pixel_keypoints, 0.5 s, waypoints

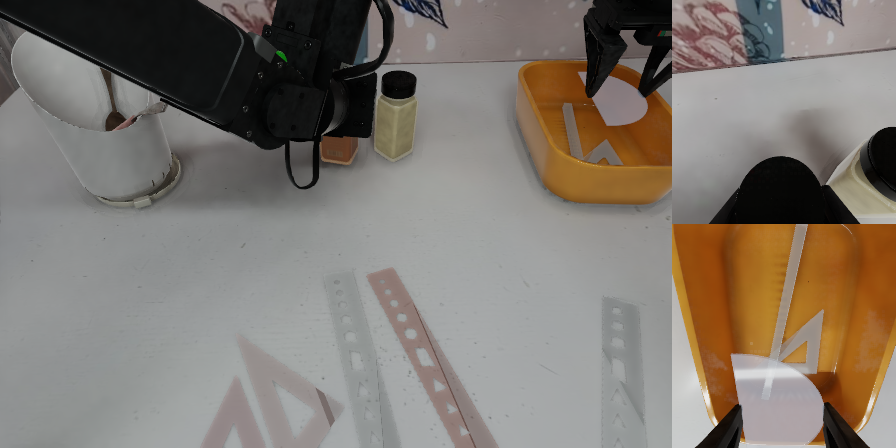R 313 -155 488, 2 66 75, 100 3 -5, 55. L 1 -149 528, 16 -29 94, 98 11 -14, 46. Camera 360, -3 -70 -71

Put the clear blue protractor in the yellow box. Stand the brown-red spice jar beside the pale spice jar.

R842126499766290497798291502 L485324513515305508499304497
